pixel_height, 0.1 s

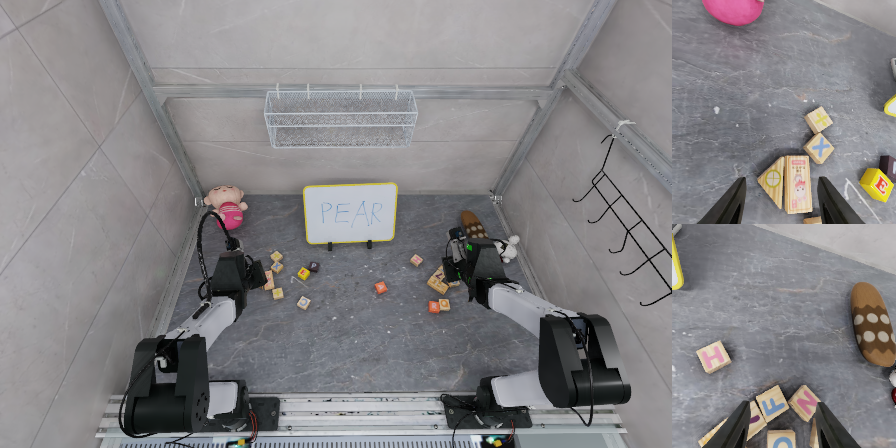R 355 791 515, -1 63 77, 97 -19 18, 47. L -241 803 477, -1 68 73, 95 -23 23, 54. Camera 884, 1 77 63, 100 -1 0

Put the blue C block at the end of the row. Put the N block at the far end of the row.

R454262081474487485499 L260276083478489482499
